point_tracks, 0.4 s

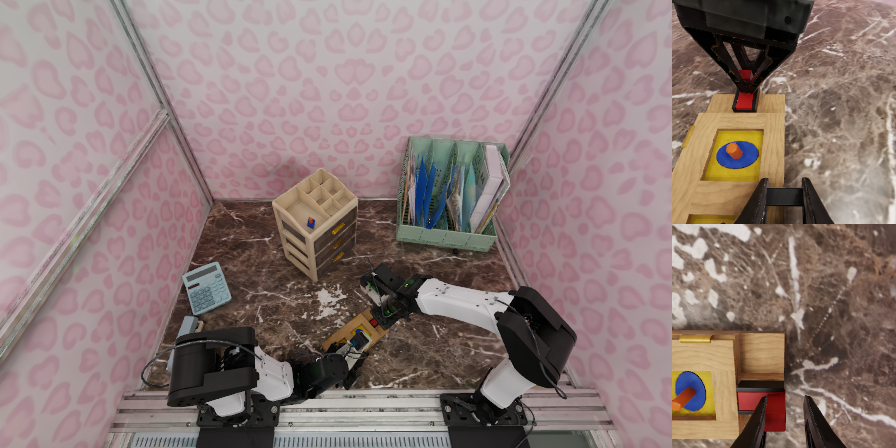R 138 269 869, -14 48 87, 78 -48 39, 30. L 69 352 807, 69 -8 72, 61 60 -52, 26. Camera 887, -1 -64 -77
0: (395.6, 305.5, 0.765)
1: (376.6, 320.4, 0.860)
2: (388.7, 310.2, 0.879)
10: (330.2, 372.3, 0.721)
11: (366.7, 359.9, 0.795)
12: (355.8, 346.0, 0.819)

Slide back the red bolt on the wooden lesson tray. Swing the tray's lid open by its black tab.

0: (396.6, 302.5, 0.749)
1: (377.0, 317.7, 0.843)
2: (389.4, 307.3, 0.863)
10: (330.2, 372.3, 0.721)
11: (365.9, 358.9, 0.797)
12: (356.6, 347.0, 0.817)
